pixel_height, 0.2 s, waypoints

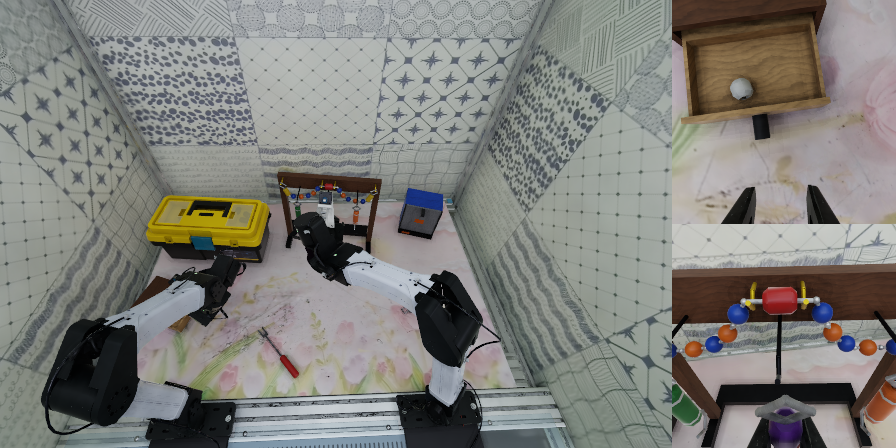R -15 619 546, 7 29 95, 100 2 -8, 16. L -363 803 348, -46 86 21, 43 1 90, 32. Camera 876, 1 77 64, 100 -2 0

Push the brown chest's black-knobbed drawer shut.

R326217248498500498484 L200309069503490507501
